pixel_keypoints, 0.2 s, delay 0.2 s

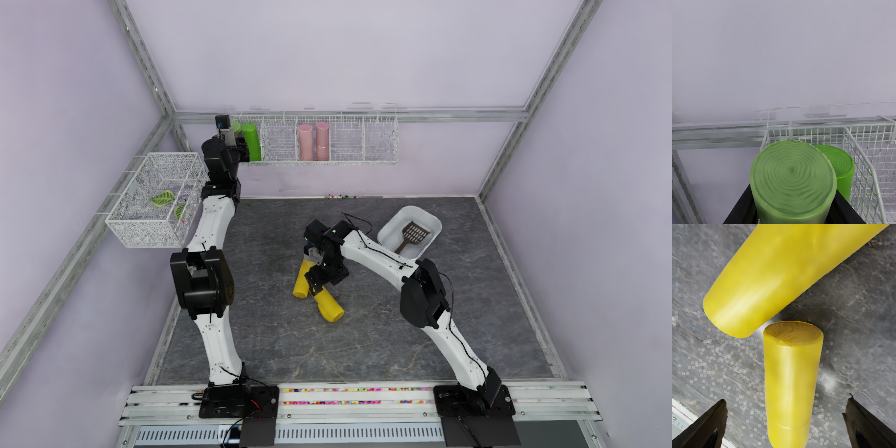R -41 195 902, -24 71 66, 75 -29 59, 75. L -308 -271 867, -8 -83 56, 99 -2 11, 41. Camera 896, 0 -63 -78

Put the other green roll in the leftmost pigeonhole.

R492562528472609524498588527 L397409529405370528398369533
